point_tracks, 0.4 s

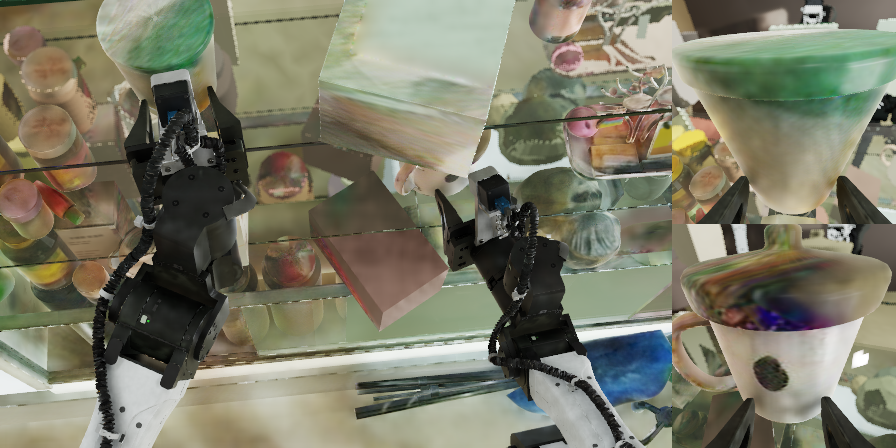R 157 -42 1069, -38 -78 51, 92 -35 15, 47. L -154 -116 820, -23 -85 47, 97 -21 11, 61. Camera 1278, 0 -37 -93
0: (503.4, 266.6, 1.008)
1: (434.9, 200.4, 1.064)
2: (482.0, 182.4, 1.074)
10: (198.5, 208.5, 0.763)
11: (220.0, 98.0, 0.825)
12: (138.4, 113.5, 0.816)

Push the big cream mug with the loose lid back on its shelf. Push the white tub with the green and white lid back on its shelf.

0: (505.0, 263.7, 1.004)
1: (437.6, 195.8, 1.059)
2: (484.4, 178.5, 1.068)
10: (197.0, 206.5, 0.757)
11: (219.5, 93.7, 0.816)
12: (137.6, 109.4, 0.809)
